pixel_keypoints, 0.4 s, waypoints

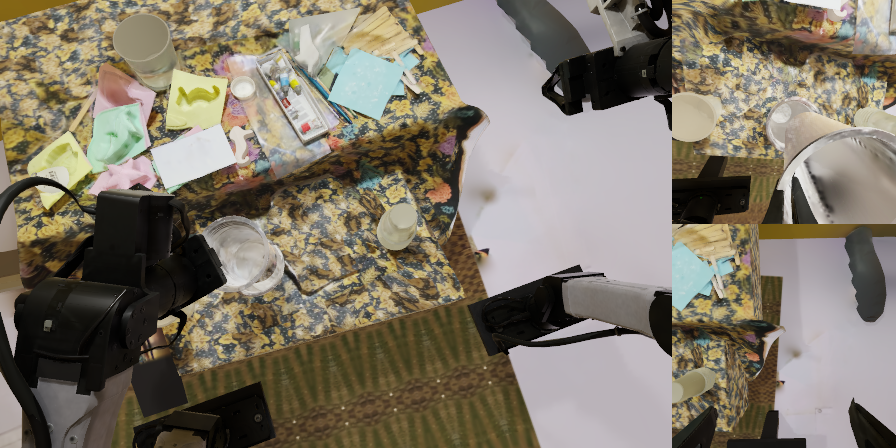R 323 -190 593, -16 -21 96, 95 -30 9, 92. L -173 56 592, 9 -8 99, 87 -47 -12, 4. Camera 848, 0 -26 -97

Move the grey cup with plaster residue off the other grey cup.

R821268500 L359616476417577473405587477
